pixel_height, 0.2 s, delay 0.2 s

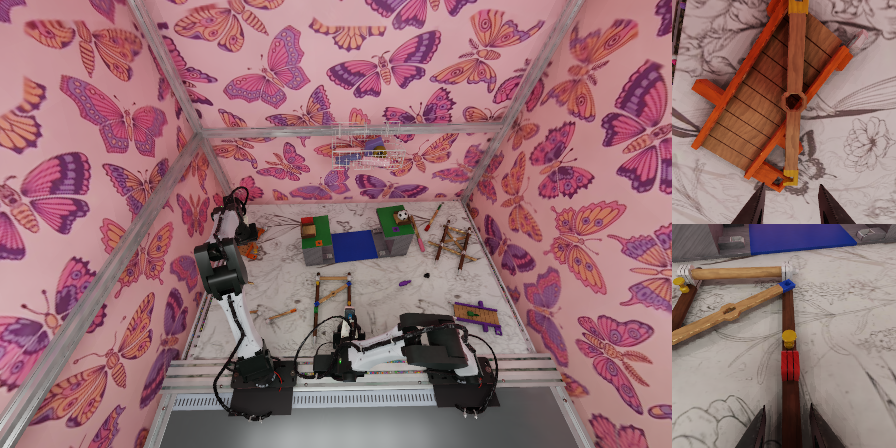R 33 863 272, 3 50 86, 100 1 -3, 30. L -365 816 583, 1 97 24, 95 -8 29, 35. Camera 886, -1 77 64, 100 1 0

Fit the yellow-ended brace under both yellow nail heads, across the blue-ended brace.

R349322024500500500501 L250238078508501500501
